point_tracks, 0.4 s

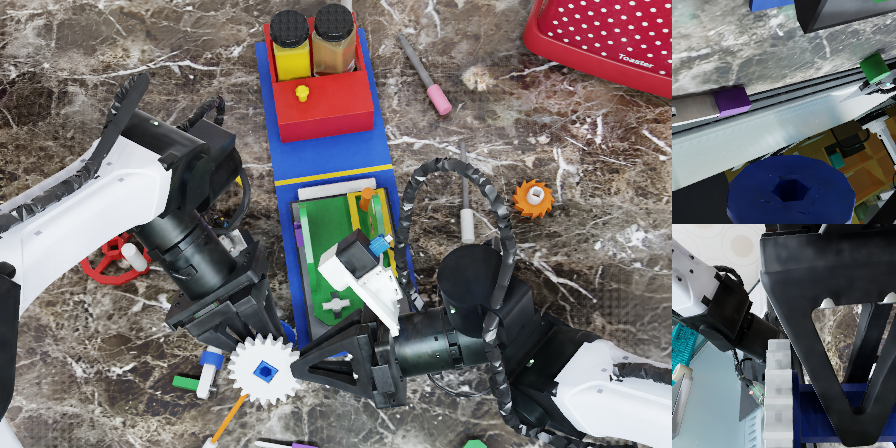R -27 130 719, -96 21 17, 9 -35 93, 10. L -67 120 753, 56 76 32, 83 -50 -26, 25. Camera 853, -1 -36 -93
0: (433.9, 340.6, 0.698)
1: (305.0, 372.4, 0.705)
2: (309.2, 355.6, 0.733)
10: (191.2, 254.4, 0.715)
11: (286.1, 335.9, 0.748)
12: (249.2, 356.9, 0.759)

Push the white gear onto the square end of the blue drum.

0: (434.5, 340.6, 0.699)
1: (303.5, 379.5, 0.694)
2: (312.3, 347.8, 0.748)
10: (183.8, 251.7, 0.711)
11: (267.9, 340.5, 0.747)
12: (251.3, 349.6, 0.753)
